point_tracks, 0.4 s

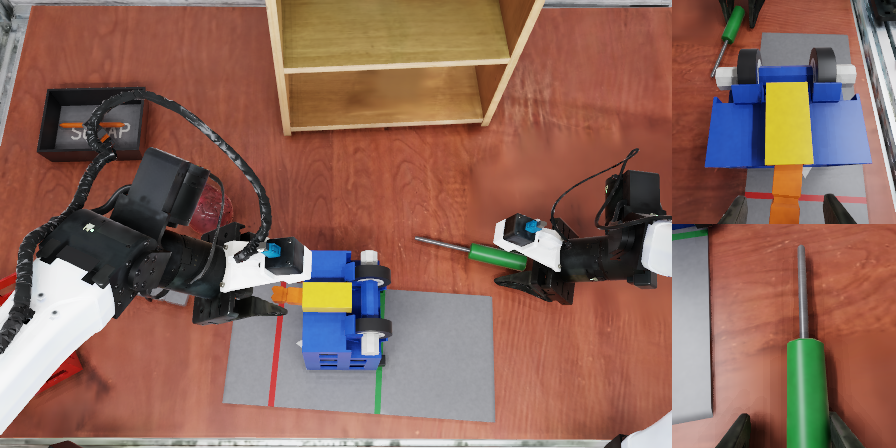R 240 58 884, -70 11 70, 25 -89 39, 45. L -67 75 715, 70 28 66, -2 93 -37, 45. Camera 855, 0 -37 -93
0: (590.0, 259.4, 0.800)
1: (502.8, 286.7, 0.872)
2: (509.3, 244.6, 0.897)
10: (187.5, 265.4, 0.635)
11: (275.4, 317.7, 0.703)
12: (278.5, 262.7, 0.727)

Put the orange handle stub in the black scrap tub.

0: (611.7, 251.5, 0.776)
1: (519.2, 278.6, 0.847)
2: (525.7, 234.3, 0.871)
10: (193.8, 270.5, 0.646)
11: (278.0, 321.4, 0.716)
12: (280.4, 268.0, 0.740)
